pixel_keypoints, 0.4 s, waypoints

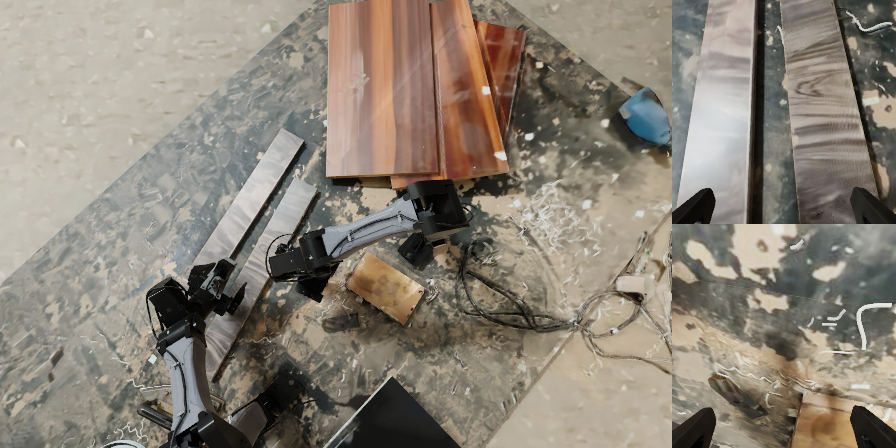R -37 136 969, 1 38 92, 45 -83 34, 91. L -274 133 967, 29 -46 84, 84 54 0, 91. Camera 1062, 0 -20 -98

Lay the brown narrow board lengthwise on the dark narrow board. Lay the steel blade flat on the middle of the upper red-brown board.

R499629483497671490491600487 L394612528435584530395554528
